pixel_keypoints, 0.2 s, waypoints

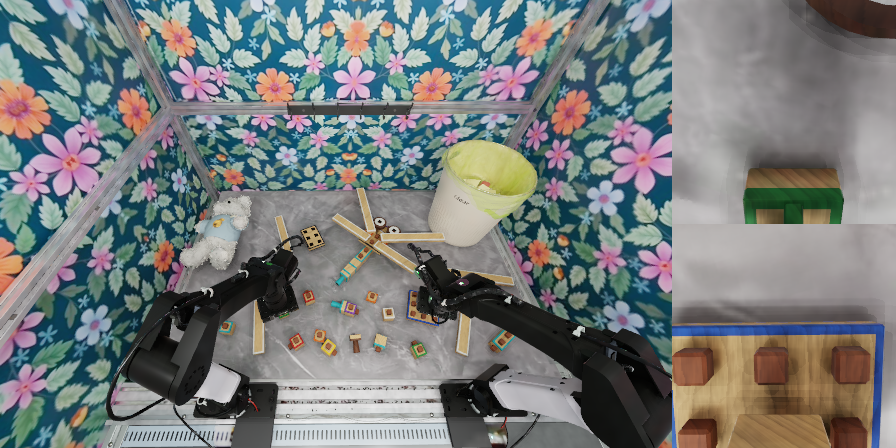R 277 244 752, 5 39 92, 97 22 -14, 31. L -166 270 769, -1 63 78, 92 -29 25, 56. Camera 799, 0 -62 -78

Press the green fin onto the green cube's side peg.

R604615500587619498593622504 L440608516460622518433639514
